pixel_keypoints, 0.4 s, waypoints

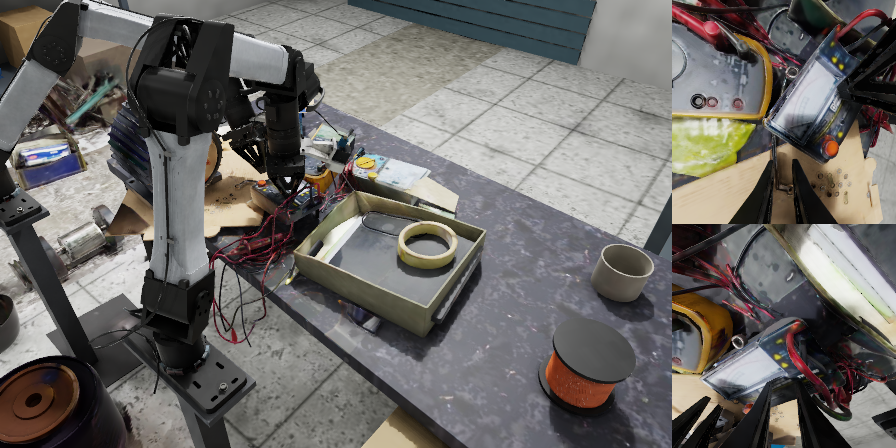R -89 -65 965, 1 75 67, 7 66 -74, 28. L -149 -118 1047, 37 89 28, -25 39 -89, 20. Camera 635, 0 -77 -64

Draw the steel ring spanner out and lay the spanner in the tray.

R448380512452449510452475505 L403332502424419497432410503
